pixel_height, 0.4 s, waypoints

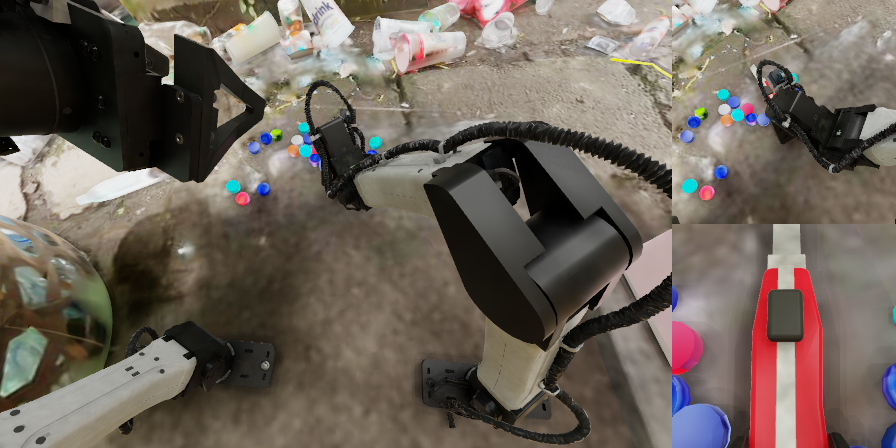R -3 530 371, -4 72 69, 100 5 0, 35. L -109 144 175, 39 66 65, 86 0 -52, 94. Camera 557, -4 92 38, 100 4 0

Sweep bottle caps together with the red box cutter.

R324173000495510493465 L200085412500500500500
